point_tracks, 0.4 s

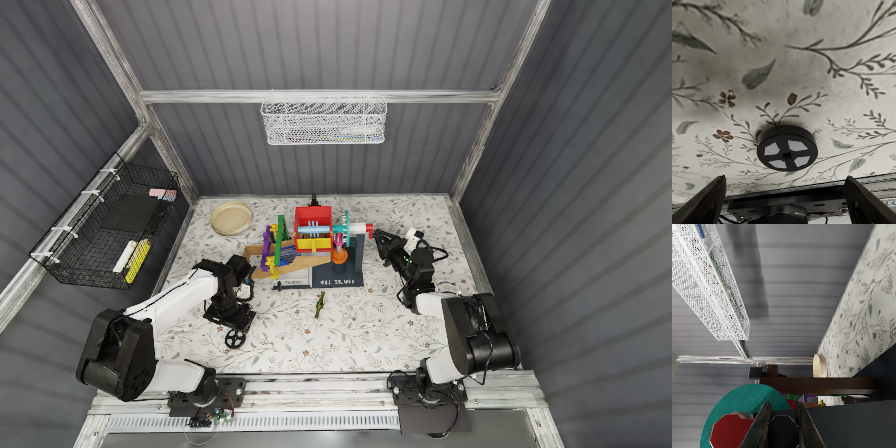R 133 32 863, -51 -67 54, 1 63 78, 16. L -308 305 825, -7 76 65, 95 25 -20, 82. Camera 894, -1 -63 -78
0: (402.9, 262.7, 0.798)
1: (378.9, 230.8, 0.849)
2: (377.7, 237.7, 0.878)
10: (225.8, 302.7, 0.747)
11: (248.5, 331.3, 0.815)
12: (218.7, 320.1, 0.835)

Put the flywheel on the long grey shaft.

0: (402.7, 263.0, 0.798)
1: (377.8, 232.9, 0.854)
2: (377.1, 236.7, 0.870)
10: (225.9, 304.3, 0.749)
11: (247.6, 335.4, 0.809)
12: (217.5, 323.9, 0.831)
